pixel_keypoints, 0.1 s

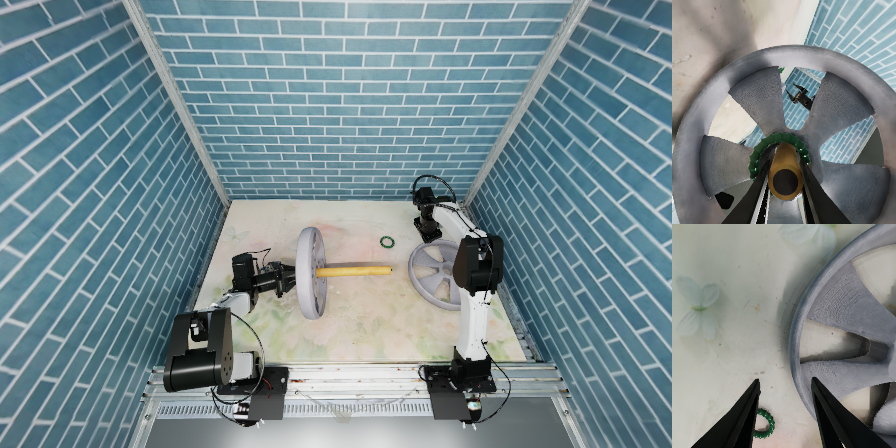R 364 48 1000, 26 44 86, 30 81 -50, 50. L -118 163 822, 90 -17 41, -5 -96 -28, 29. Camera 879, 1 -63 -77

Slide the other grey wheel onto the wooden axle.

R592500507588509504596531502 L428588500464569505465577495
